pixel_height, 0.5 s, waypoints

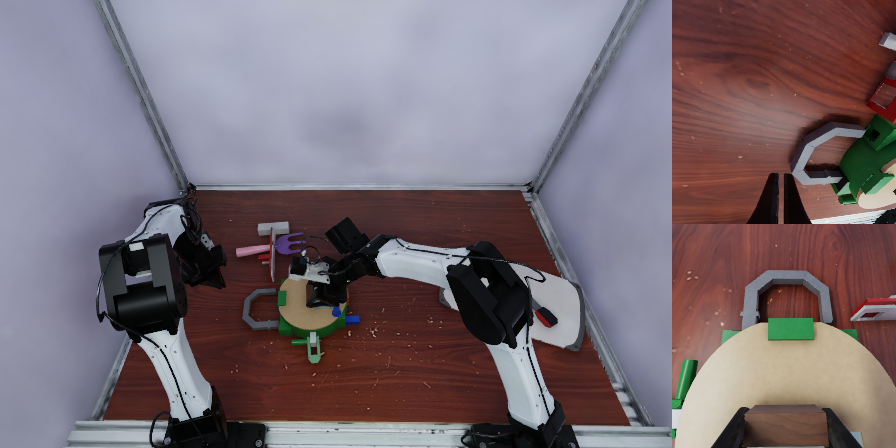R -74 788 462, -69 72 -5, -5 2 100, 46. L -298 785 494, 26 97 -5, 91 -22 35, 6. Camera 862, -1 75 66, 100 2 0

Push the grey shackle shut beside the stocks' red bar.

R306294075502497502454 L221284077500500500499
